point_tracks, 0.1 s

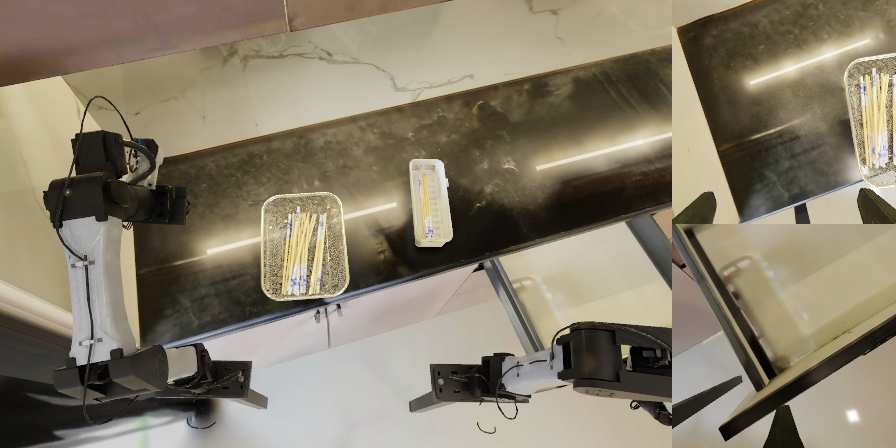R 611 312 899, 14 -7 99, 97 21 -12, 0. L -334 -34 787, 3 1 100, 100 3 -3, 92. Camera 996, 0 -46 -89
0: (646.0, 391.2, 0.780)
1: (608.0, 364.3, 0.900)
2: (617.6, 366.6, 0.898)
10: (129.7, 202.7, 0.667)
11: (191.7, 207.3, 0.785)
12: (134.5, 205.6, 0.789)

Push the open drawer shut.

0: (653.9, 413.6, 0.782)
1: (615.3, 379.8, 0.900)
2: (624.7, 382.3, 0.898)
10: (129.6, 202.6, 0.667)
11: (191.7, 207.2, 0.785)
12: (134.4, 205.5, 0.788)
